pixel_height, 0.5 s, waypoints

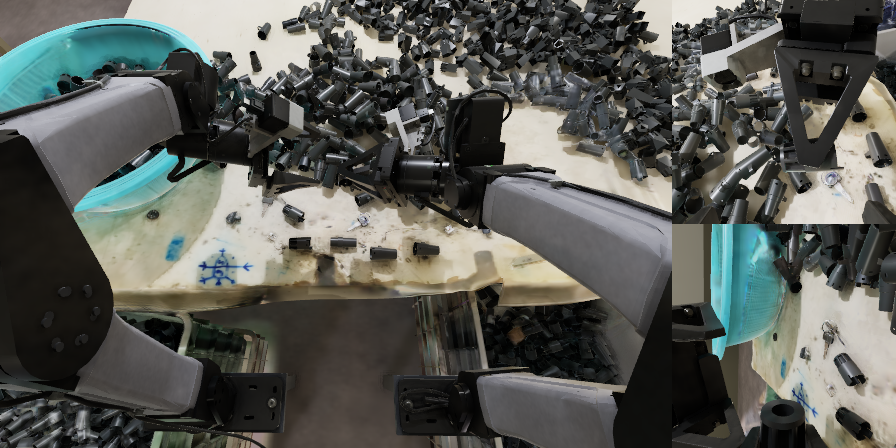R 17 412 278, -88 37 31, 40 91 6, 23. L -41 387 289, 93 37 7, -1 21 -98, 78. Camera 563, -1 91 42, 100 1 0

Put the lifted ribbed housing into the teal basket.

R348163170509501500477 L316158181494502492499
